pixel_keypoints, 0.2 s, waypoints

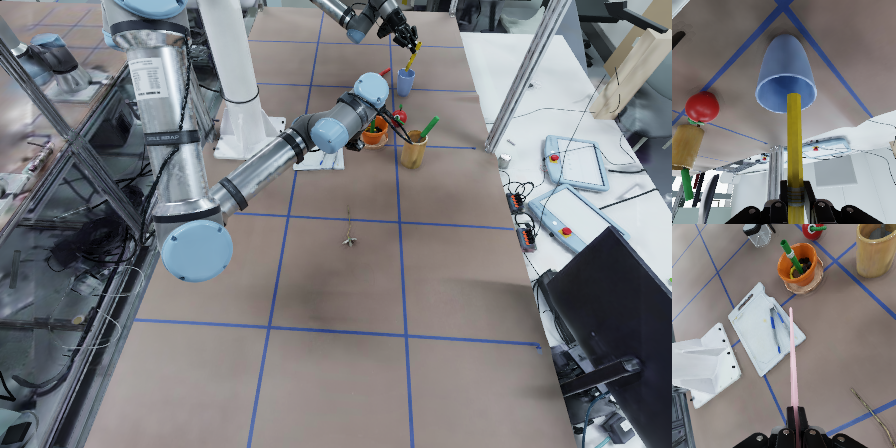R 12 -246 1057, -22 15 96, 73 68 6, 7. L 336 -743 1477, 58 81 11, 72 -57 40, 20. Camera 1006, 0 -57 -82

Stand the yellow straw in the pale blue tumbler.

R514355500502377500506382500 L560228534576262531573264537
